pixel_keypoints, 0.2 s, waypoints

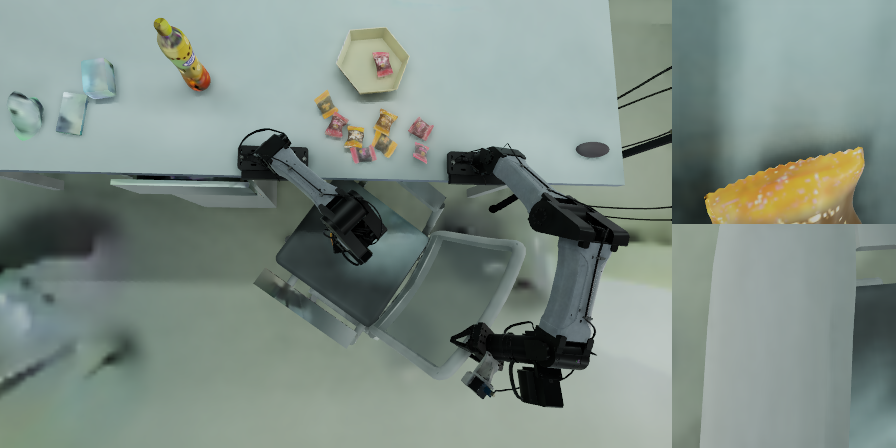R 317 309 748, -54 26 80, -68 -69 -24, 35. L 13 54 1106, -10 6 99, 12 99 -5, 59. Camera 850, 8 -8 -99

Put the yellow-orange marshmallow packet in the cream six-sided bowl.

R669684500624682494620675506 L508520516506535514503509514
